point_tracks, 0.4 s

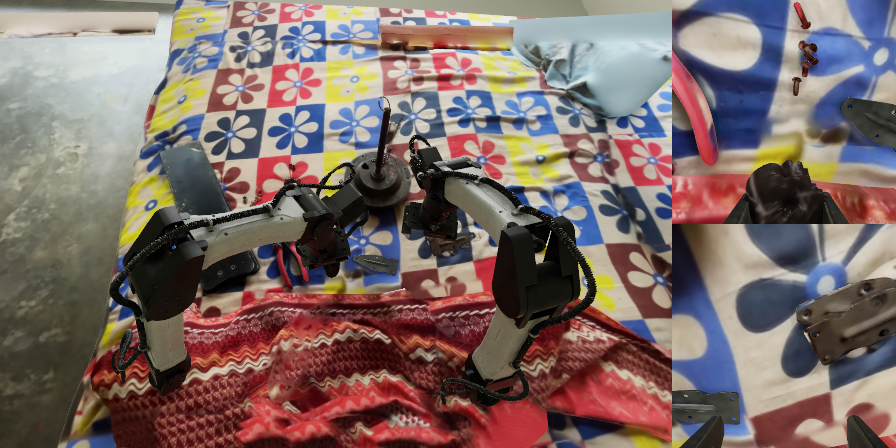R 211 28 914, 3 48 88, 98 16 -12, 72. L -16 79 872, 11 40 91, 97 -25 -1, 38. Camera 864, 2 -54 -84
0: (435.1, 210.0, 0.809)
1: (405.6, 232.6, 0.920)
2: (444.9, 239.1, 0.909)
10: (321.0, 239.7, 0.763)
11: (341.4, 255.9, 0.872)
12: (316.4, 262.3, 0.873)

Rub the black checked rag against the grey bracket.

0: (446.6, 202.1, 0.803)
1: (418.1, 219.6, 0.923)
2: (456.6, 237.7, 0.894)
10: (338.7, 247.2, 0.788)
11: (348.0, 263.4, 0.898)
12: (339.7, 265.6, 0.898)
